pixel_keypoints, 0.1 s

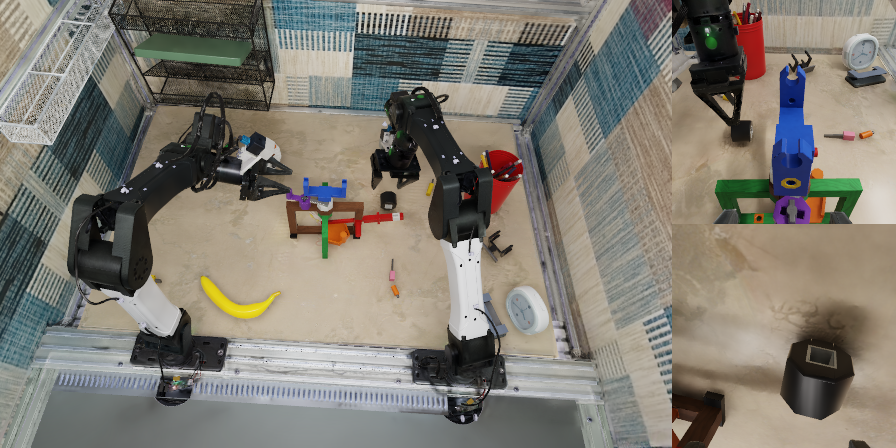R 129 -102 1041, -20 57 80, 97 0 24, 63. L -109 -94 884, 96 16 23, -3 86 -51, 41. Camera 946, 2 -49 -87

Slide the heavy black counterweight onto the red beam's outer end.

R563394506536443511571444502 L393419500448454498451416502
